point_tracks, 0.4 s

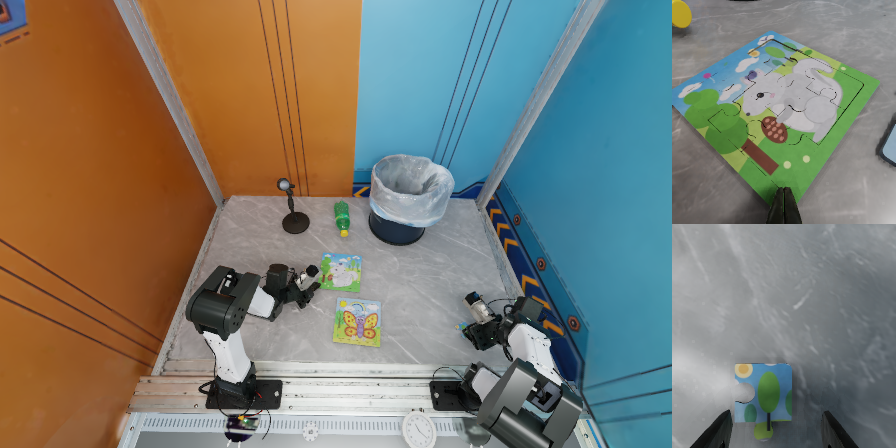R 421 324 851, -12 27 95, 92 -32 21, 53. L -64 215 964, 72 -5 70, 55 65 -52, 0. Camera 897, -1 -64 -77
0: (500.0, 333.5, 0.736)
1: (463.3, 334.2, 0.843)
2: (482.6, 324.6, 0.858)
10: (288.8, 293.5, 0.880)
11: (319.0, 288.0, 0.959)
12: (316.1, 283.6, 0.969)

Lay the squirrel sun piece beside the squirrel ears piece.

0: (497.9, 335.6, 0.741)
1: (460.7, 337.0, 0.845)
2: (479.6, 327.1, 0.863)
10: (288.3, 296.1, 0.883)
11: (317.8, 291.7, 0.964)
12: (314.8, 287.4, 0.975)
